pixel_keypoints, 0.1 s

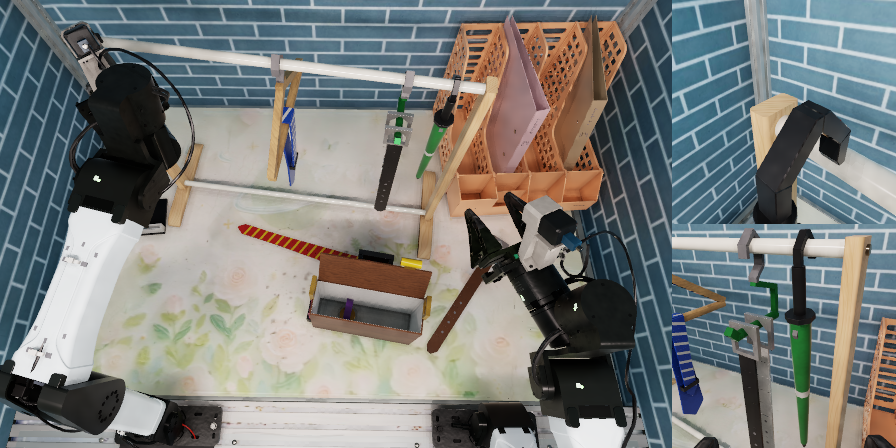R 216 -21 586, -40 -85 35, 92 -36 16, 61. L -333 -216 604, -59 -68 43, 80 -55 24, 13. Camera 922, 0 -38 -92

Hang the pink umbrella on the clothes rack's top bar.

R702593500628495499679462501 L312330529286256524274265529
